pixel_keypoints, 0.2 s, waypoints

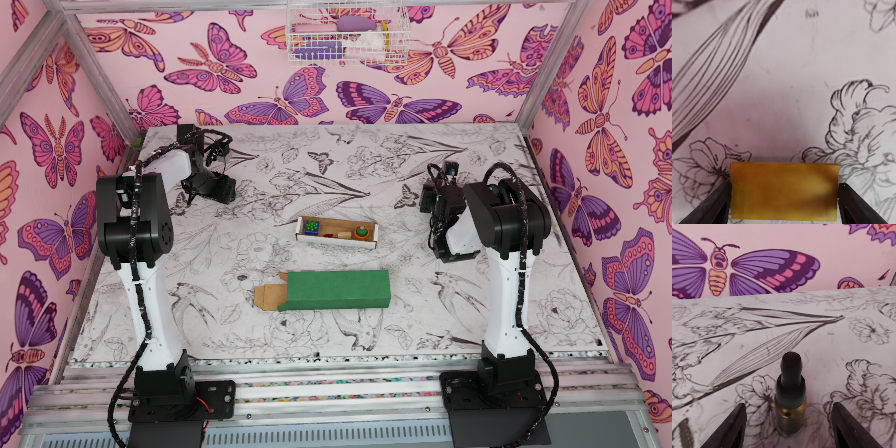R 271 -106 1073, 11 -66 74, 99 10 -6, 55. L -307 -81 1082, 11 21 97, 95 26 -16, 71. Camera 877, 0 -54 -84

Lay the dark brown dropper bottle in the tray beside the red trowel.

R606480509586436510618440509 L365433500398461501370450499
